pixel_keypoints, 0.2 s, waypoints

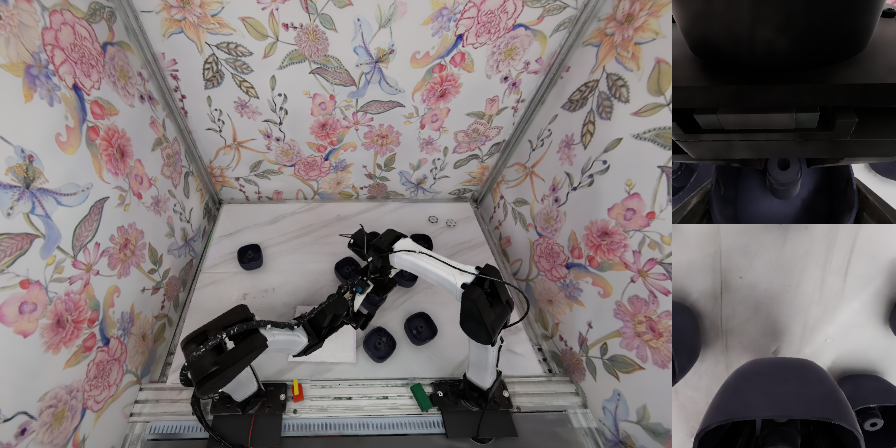R 119 207 869, 0 63 77, 66 58 -48, 36. L 91 221 848, 69 -25 68, 66 59 -47, 83. Camera 910, 0 -64 -77

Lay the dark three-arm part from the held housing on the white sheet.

R545564470535587471546603476 L503637500542626503519594497
